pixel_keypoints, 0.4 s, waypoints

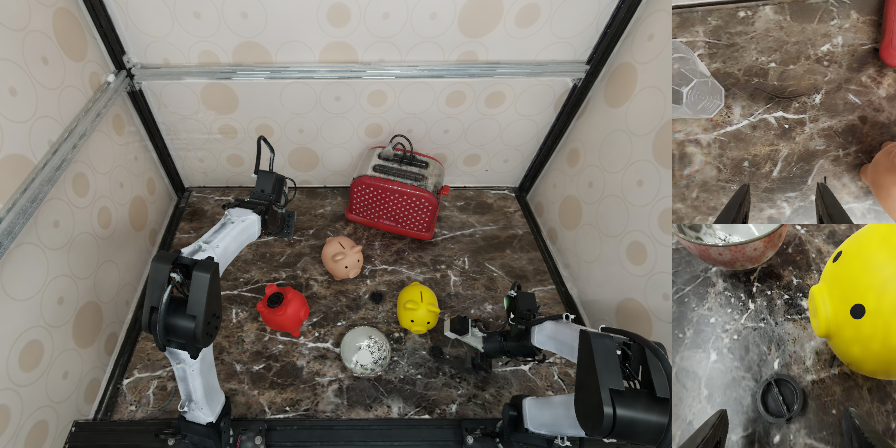R 264 293 856, -75 28 60, 22 -75 62, 72. L -144 5 961, 7 10 99, 99 11 -9, 41. Camera 879, 0 -64 -77

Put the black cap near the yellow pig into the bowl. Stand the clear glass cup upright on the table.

R663679500611712502612660497 L420455563438463561414460550
